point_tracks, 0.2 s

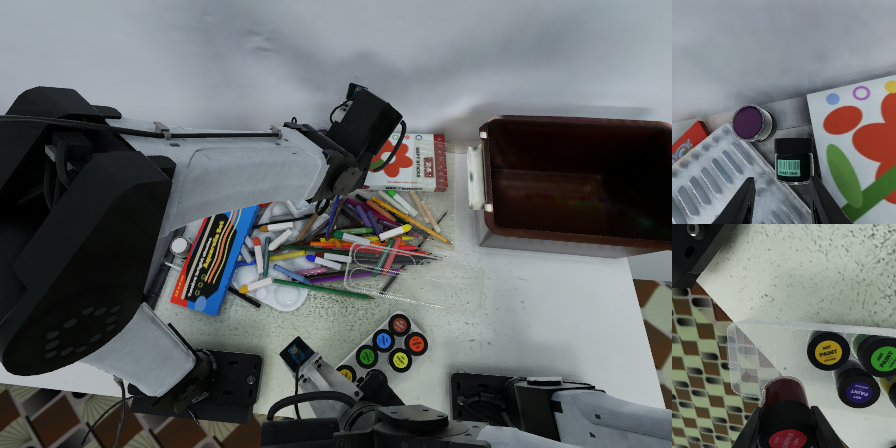R 13 245 413, -17 37 92, 72 -59 37, 33. L -1 -127 593, -5 -32 94, 96 26 14, 39. Camera 557, -5 -37 -93
0: (371.3, 439.3, 0.303)
1: (331.0, 433.9, 0.403)
2: (360.8, 400.3, 0.423)
10: (339.3, 164.6, 0.480)
11: (350.8, 159.2, 0.597)
12: (319.9, 150.0, 0.589)

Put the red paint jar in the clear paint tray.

0: (363.0, 436.4, 0.313)
1: (333.5, 428.5, 0.417)
2: (357.2, 402.0, 0.431)
10: (339.3, 164.6, 0.480)
11: (350.7, 159.2, 0.597)
12: (320.1, 150.1, 0.589)
